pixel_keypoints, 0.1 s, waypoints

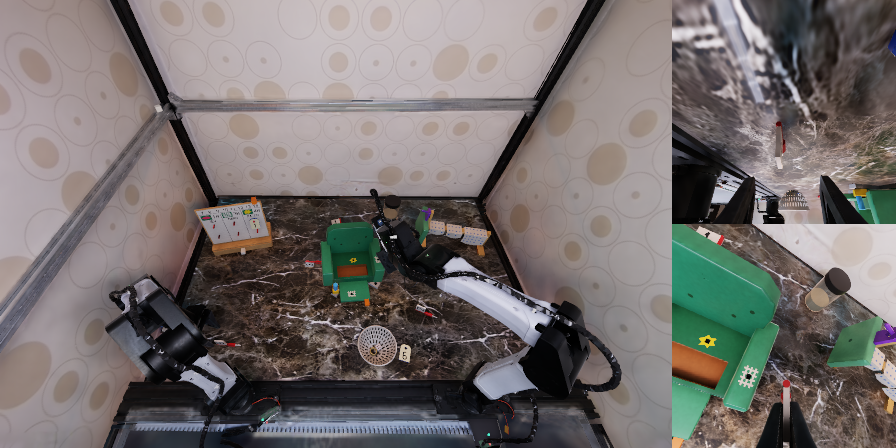R 161 68 829, -4 -13 99, 85 -52 -4, 3. L -351 314 805, 46 60 66, 11 -77 63, 48. Camera 884, 1 -64 -77

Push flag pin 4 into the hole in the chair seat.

R550543508530519494535517498 L344643498385647497375689490
